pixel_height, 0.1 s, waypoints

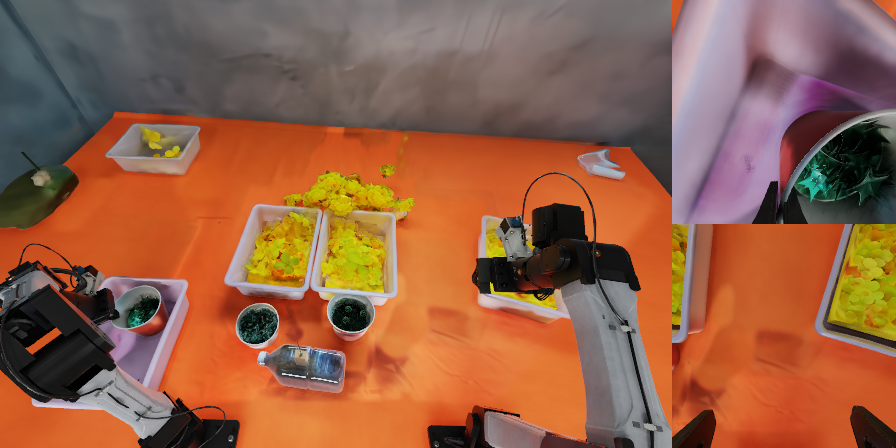R 358 557 344, 0 90 44, 100 0 0, 92. L -545 752 343, 10 95 29, 90 -21 39, 6. Camera 834, 2 75 66, 100 -3 0

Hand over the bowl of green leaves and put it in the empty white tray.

R497279277499500501501 L115316081500500500533
